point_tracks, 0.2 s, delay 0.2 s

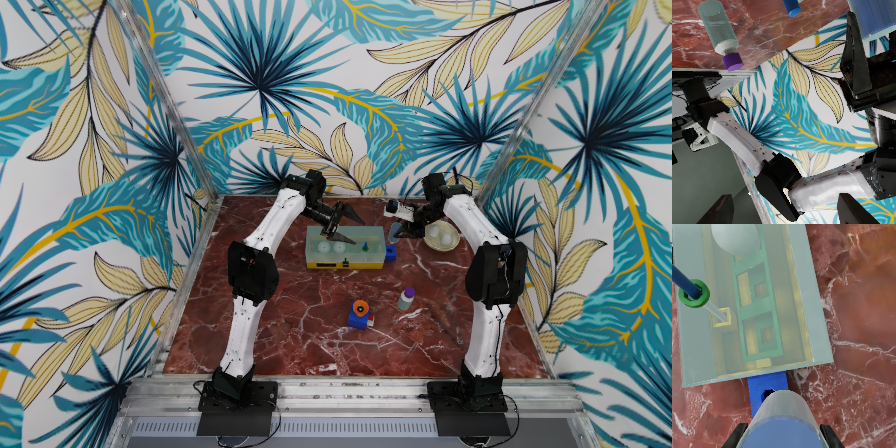R 205 21 934, -56 39 73, 19 -80 57, 40. L 59 24 802, 88 46 12, 43 -88 22, 59. Camera 889, 1 -62 -78
0: (425.8, 215.5, 0.846)
1: (396.7, 237.9, 0.917)
2: (397.9, 223.3, 0.951)
10: (319.5, 212.9, 0.787)
11: (362.3, 220.1, 0.810)
12: (351.0, 244.6, 0.793)

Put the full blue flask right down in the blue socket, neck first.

0: (424.1, 218.8, 0.852)
1: (395.9, 241.3, 0.921)
2: (396.5, 229.7, 0.952)
10: (319.5, 212.8, 0.787)
11: (362.4, 220.0, 0.810)
12: (350.9, 244.7, 0.793)
